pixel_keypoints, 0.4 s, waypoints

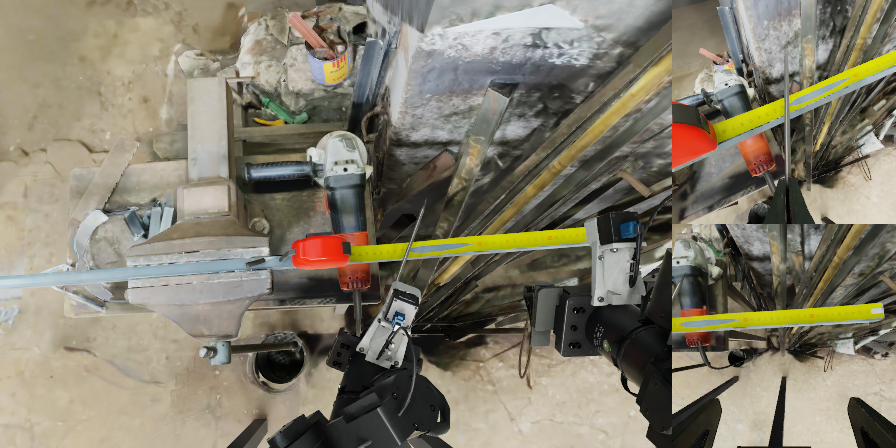R 271 80 600, -6 -25 97, 100 -2 5, 92. L 66 112 664, 28 -61 74, 93 36 -5, 4. Camera 896, 2 -24 -97

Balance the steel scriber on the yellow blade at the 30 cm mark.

R794675500 L535723520563616517550607517
